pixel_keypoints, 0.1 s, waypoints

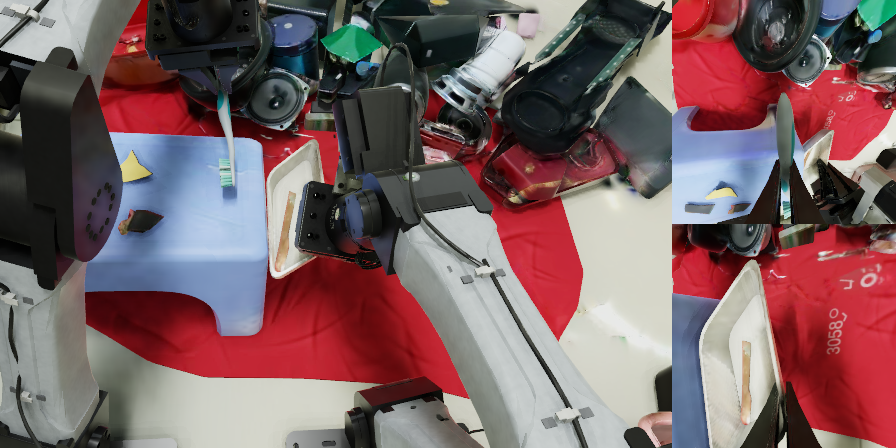R -11 8 696, -31 9 95, 94 19 29, 8. L -117 -146 664, 5 46 89, 99 -10 0, 10. Camera 711, 13 -50 -85

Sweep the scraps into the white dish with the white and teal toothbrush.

R529494499481508501498513498 L352153484391286489371288489
